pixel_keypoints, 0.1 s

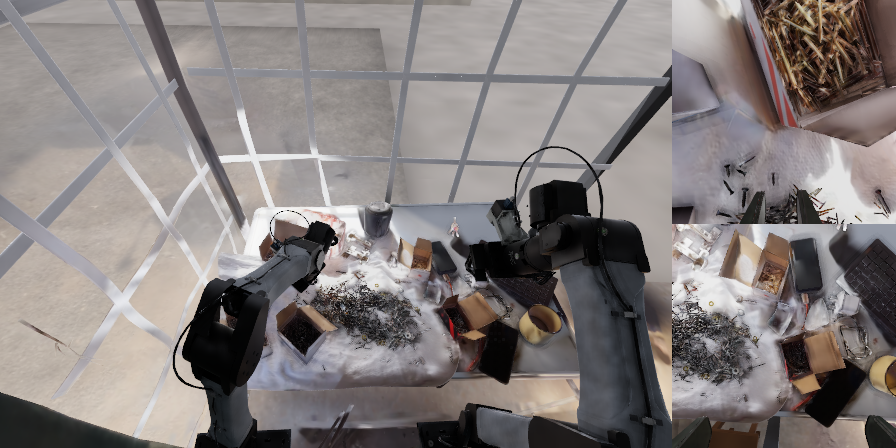R 321 84 595, -4 26 96, 100 -5 5, 92. L -101 152 837, -22 34 91, 63 -67 40, 20. Camera 813, 0 -66 -75

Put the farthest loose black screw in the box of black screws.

R694547500628563500680559500 L476565506474567508465586503
